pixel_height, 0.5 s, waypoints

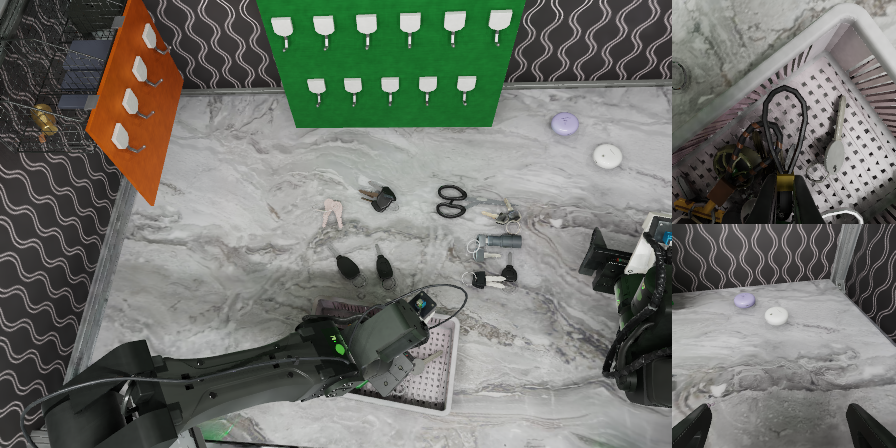R 366 781 343, 22 33 92, 97 4 -25, 90. L -5 828 195, 30 91 28, 66 1 -75, 11. Camera 868, -10 89 45, 99 11 0

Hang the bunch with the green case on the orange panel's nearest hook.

R629241088 L399335127513500473496
